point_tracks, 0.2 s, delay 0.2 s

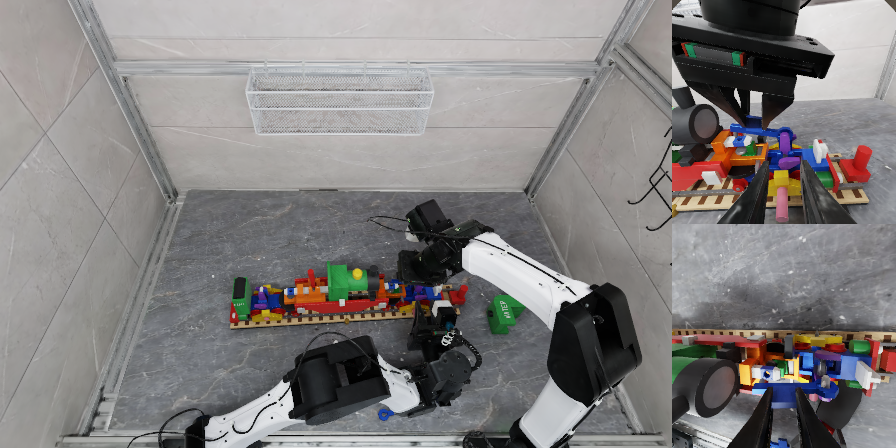R 164 124 878, -25 40 88, 97 11 23, 22. L 202 187 860, -7 -77 64, 99 0 10, 30. Camera 888, 1 -64 -77
0: (431.3, 261.5, 0.772)
1: (398.5, 277.1, 0.873)
2: (415.1, 278.4, 0.882)
10: (437.8, 359.3, 0.783)
11: (435.9, 306.3, 0.862)
12: (414.4, 306.8, 0.857)

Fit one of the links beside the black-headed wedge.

0: (430.4, 261.4, 0.773)
1: (401.5, 277.2, 0.877)
2: (413.9, 278.1, 0.883)
10: (437.8, 359.2, 0.783)
11: (436.1, 306.3, 0.863)
12: (414.3, 306.8, 0.857)
